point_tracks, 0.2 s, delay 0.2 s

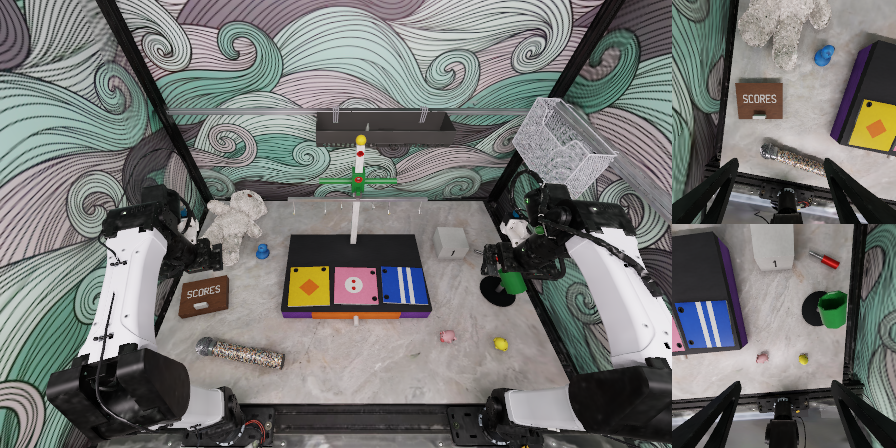R 393 111 638, 2 49 87, 100 7 -6, 97. L -323 106 655, -5 45 89, 97 -18 14, 88. Camera 792, 0 -65 -76
0: (537.2, 250.8, 0.533)
1: (479.2, 269.6, 0.641)
2: (531.2, 273.7, 0.634)
10: (176.8, 250.1, 0.547)
11: (223.8, 263.8, 0.662)
12: (176.3, 272.8, 0.647)

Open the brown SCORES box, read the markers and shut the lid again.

0: (537.4, 250.9, 0.533)
1: (479.3, 269.7, 0.641)
2: (531.2, 273.8, 0.634)
10: (173.3, 281.4, 0.576)
11: (215.8, 282.7, 0.697)
12: (175.9, 290.4, 0.683)
